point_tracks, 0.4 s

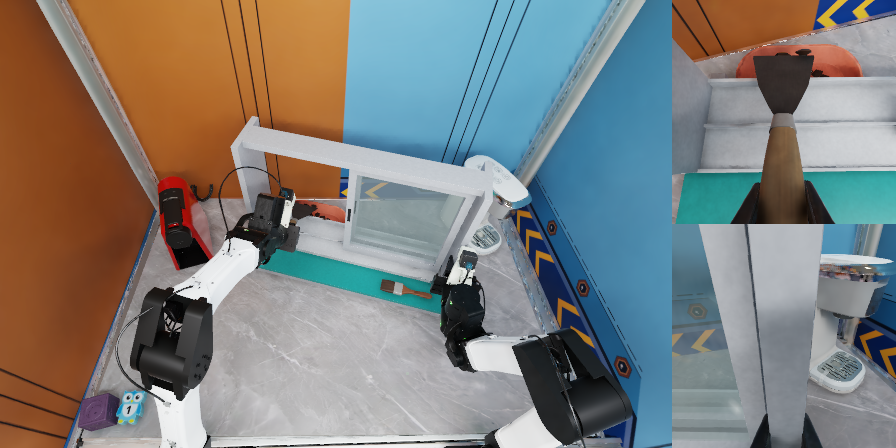R 296 92 882, 24 -69 68, 97 21 -13, 17. L -130 20 944, 16 -8 98, 96 24 -14, 27. Camera 901, 3 -62 -78
0: (454.2, 301.7, 0.801)
1: (447.4, 259.4, 0.884)
2: (462.4, 262.7, 0.880)
10: (271.7, 236.8, 0.826)
11: (295.3, 233.8, 0.941)
12: (278.8, 229.6, 0.947)

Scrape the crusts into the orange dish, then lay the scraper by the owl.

0: (453.4, 301.7, 0.800)
1: (449.4, 259.6, 0.882)
2: (457.6, 261.3, 0.880)
10: (272.2, 233.5, 0.804)
11: (290.3, 232.0, 0.922)
12: (283.0, 230.2, 0.924)
